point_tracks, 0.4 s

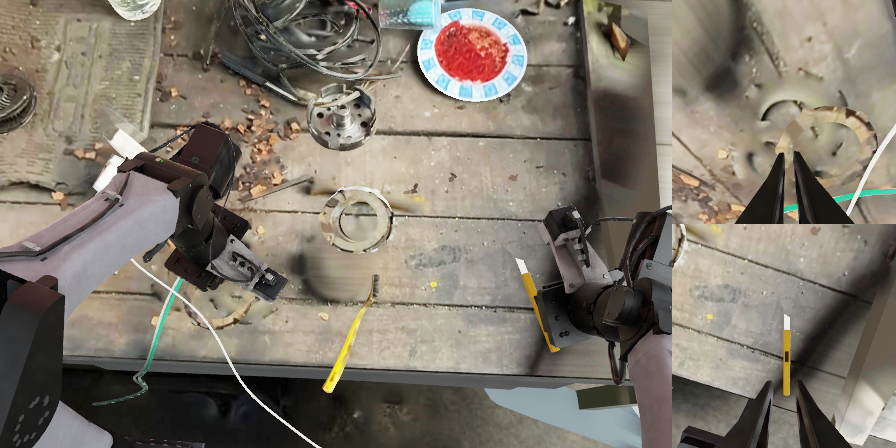R 273 96 748, -9 4 100, 96 -26 10, 25. L -147 61 826, 16 42 90, -53 80 -28, 11. Camera 811, 0 -35 -94
0: (607.9, 311.2, 0.629)
1: (538.9, 305.8, 0.746)
2: (572.3, 296.0, 0.750)
10: (196.7, 233.7, 0.718)
11: (222.0, 278.2, 0.821)
12: (235.2, 259.5, 0.830)

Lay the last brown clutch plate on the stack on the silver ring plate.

0: (607.7, 311.4, 0.629)
1: (539.0, 305.7, 0.746)
2: (572.1, 296.0, 0.750)
10: (245.4, 185.7, 0.686)
11: (268.1, 235.1, 0.791)
12: (275.4, 222.4, 0.797)
